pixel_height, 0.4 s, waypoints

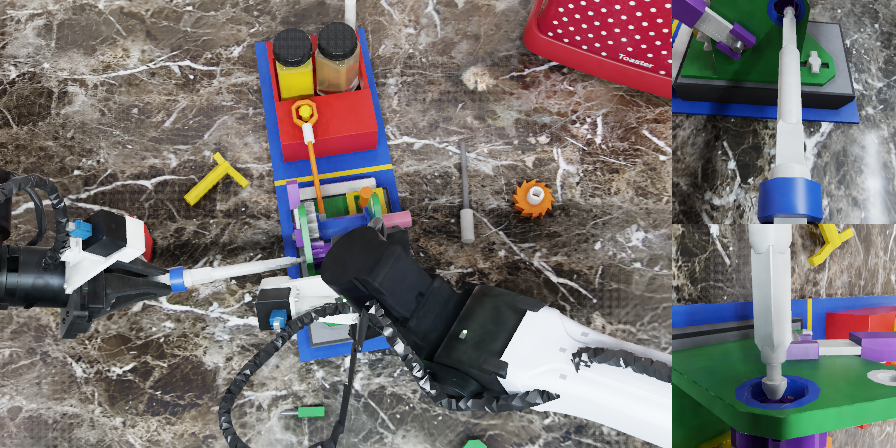R 3 746 253, -37 69 62, -10 -69 72, 21. L -187 749 223, 87 48 9, 15 -9 -98, 12. Camera 853, -1 93 36, 100 1 0

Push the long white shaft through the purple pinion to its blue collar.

R344253107500500500479 L160280106502500500488
